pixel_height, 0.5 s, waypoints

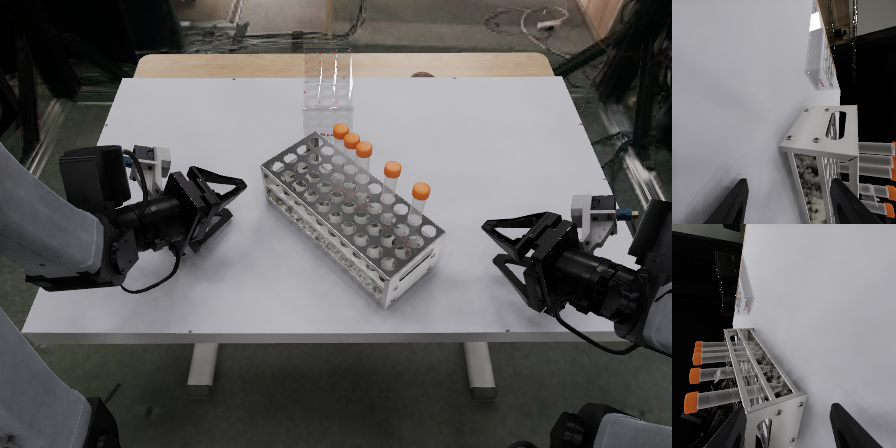R 204 508 330, -58 44 69, 40 89 -24, 60. L -144 532 417, 64 43 63, 46 -88 13, 60. Camera 570, 0 82 58, 100 0 0

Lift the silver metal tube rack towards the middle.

R458200084515439504501 L243193078516452509501
